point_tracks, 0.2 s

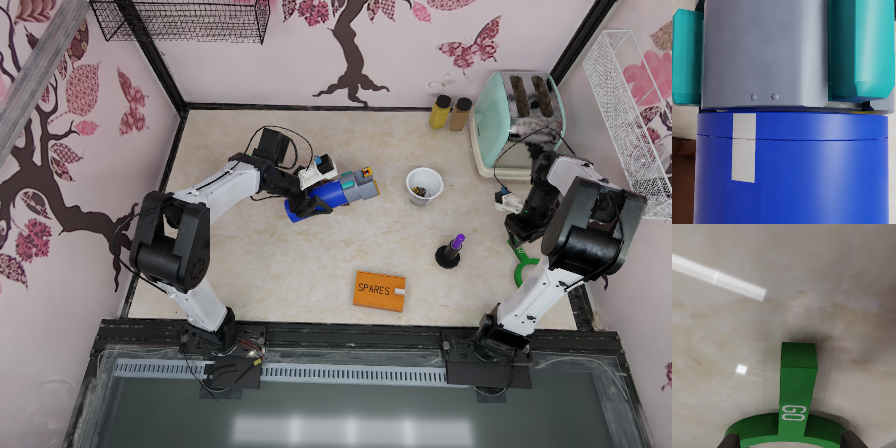R 474 44 897, 9 67 73, 93 -32 18, 45. L -28 -61 877, 77 25 59, 17 81 -56, 64. Camera 875, -2 -46 -89
0: (537.3, 208.0, 0.809)
1: (511.1, 245.5, 0.892)
2: (532.4, 237.2, 0.903)
10: (283.4, 184.2, 0.806)
11: (327.3, 212.8, 0.853)
12: (322.1, 186.9, 0.900)

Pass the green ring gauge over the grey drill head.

0: (532.0, 209.2, 0.826)
1: (506.9, 244.7, 0.912)
2: (527.8, 236.7, 0.921)
10: (283.4, 184.2, 0.806)
11: (326.0, 206.2, 0.865)
12: (323.3, 193.0, 0.889)
